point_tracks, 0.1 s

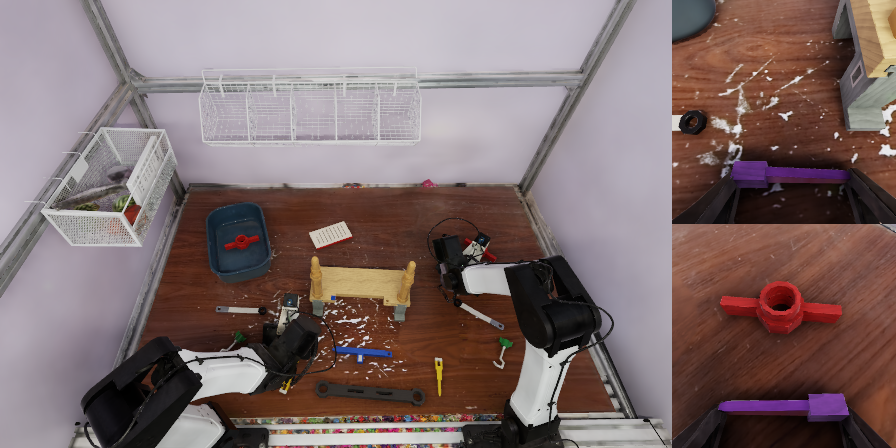R 364 126 1020, 49 -2 87, 76 51 -41, 77. L -107 261 908, 0 -12 99, 100 7 1, 77. Camera 886, 0 -63 -78
0: (458.3, 275.3, 0.915)
1: (451.2, 259.7, 1.040)
2: (482.8, 279.2, 1.000)
10: (286.2, 351.5, 0.789)
11: (312.5, 330.5, 0.908)
12: (273.3, 327.7, 0.908)

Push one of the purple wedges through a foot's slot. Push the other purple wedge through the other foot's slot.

0: (459.6, 273.9, 0.920)
1: (456.6, 259.0, 1.041)
2: (483.3, 276.6, 1.005)
10: (288.8, 349.6, 0.791)
11: (312.7, 324.3, 0.908)
12: (279.0, 323.5, 0.909)
